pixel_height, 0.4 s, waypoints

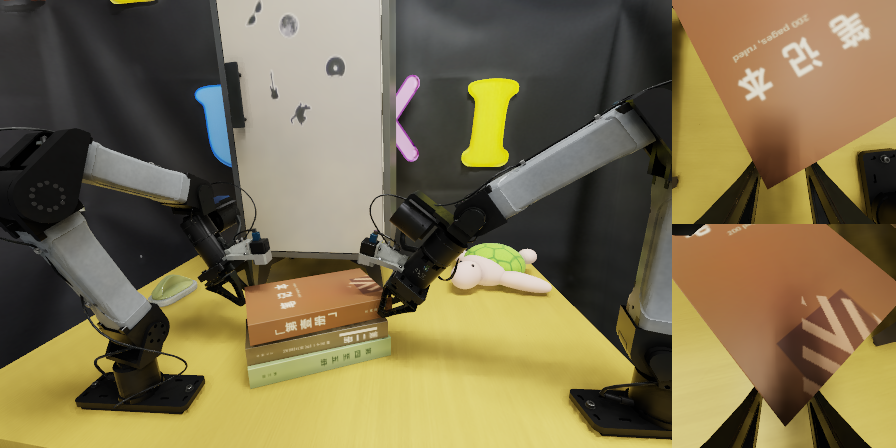R 83 317 551, -55 79 26, 41 -2 91, 46. L -210 308 607, 47 88 -8, -20 2 -98, 45. Camera 414, -1 26 97, 100 5 0

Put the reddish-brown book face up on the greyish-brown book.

R381307099498497505513 L249296103498504493515
